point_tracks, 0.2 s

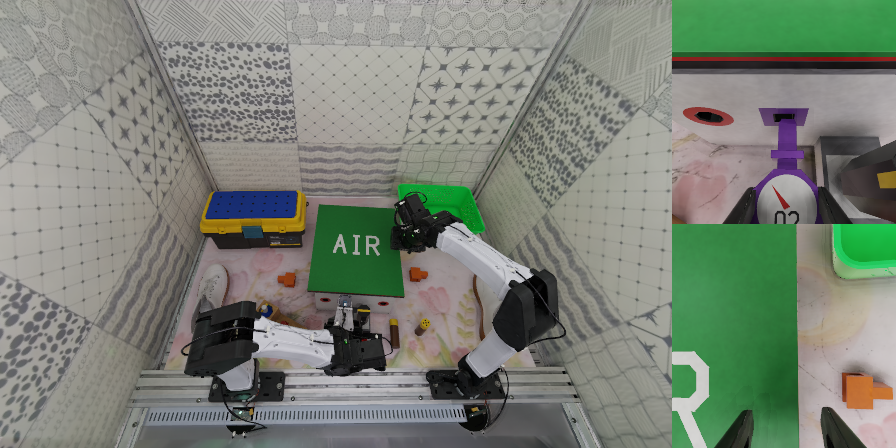R 206 62 877, -9 22 97, 99 13 7, 44. L 20 282 800, 3 -20 98, 100 7 -1, 37. Camera 886, 2 -63 -77
0: (413.5, 236.5, 0.761)
1: (390.0, 241.9, 0.875)
2: (409.4, 244.4, 0.879)
10: (342.5, 345.6, 0.682)
11: (352.4, 320.2, 0.799)
12: (333.0, 318.8, 0.800)

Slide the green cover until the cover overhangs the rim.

0: (413.4, 236.5, 0.761)
1: (390.0, 241.9, 0.875)
2: (409.4, 244.4, 0.879)
10: (341.6, 343.8, 0.686)
11: (345.3, 318.6, 0.804)
12: (338.6, 318.1, 0.804)
